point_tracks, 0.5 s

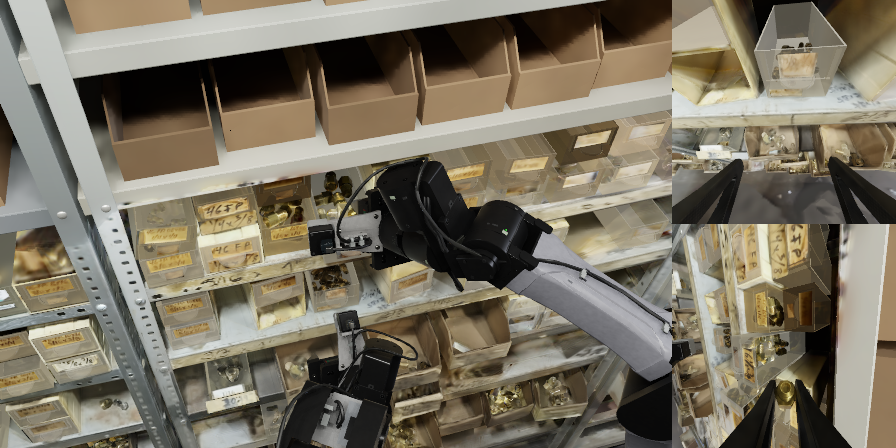R 32 -16 883, -48 -22 85, -7 -95 -29, 21. L 9 224 1120, -24 -28 93, 97 -16 20, 91. Camera 979, 0 -67 -74
0: (409.9, 232.8, 0.781)
1: (360.3, 226.8, 0.889)
2: (358.3, 197.9, 0.877)
10: (360.0, 389.1, 1.009)
11: (371.8, 347.3, 1.131)
12: (309.9, 359.9, 1.109)

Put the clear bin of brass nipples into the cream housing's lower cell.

0: (403.6, 234.0, 0.793)
1: (358.2, 224.7, 0.901)
2: (356.2, 211.0, 0.896)
10: (362.4, 370.3, 1.014)
11: (376.9, 323.3, 1.130)
12: (314.3, 335.9, 1.114)
